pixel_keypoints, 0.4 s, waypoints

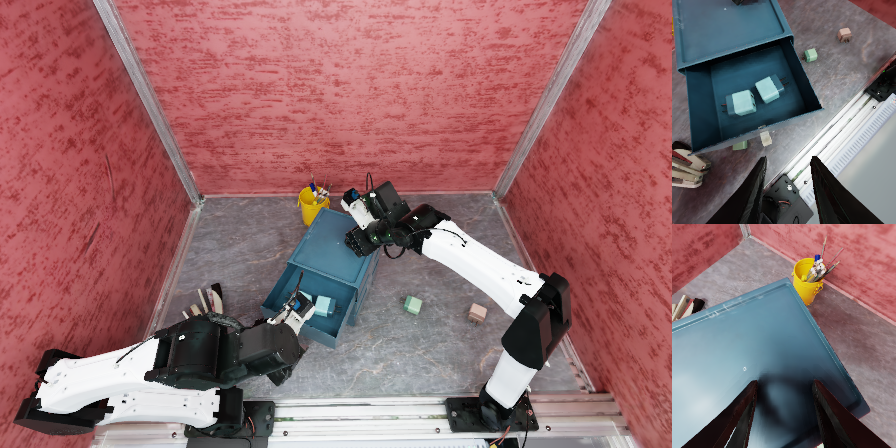R 54 32 817, -41 12 90, 76 -51 41, 54. L -81 232 633, 41 14 90, 74 52 -42, 42. Camera 880, 0 -65 -76

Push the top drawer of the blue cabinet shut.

R546520525512543521535519524 L425713574466679582442664562
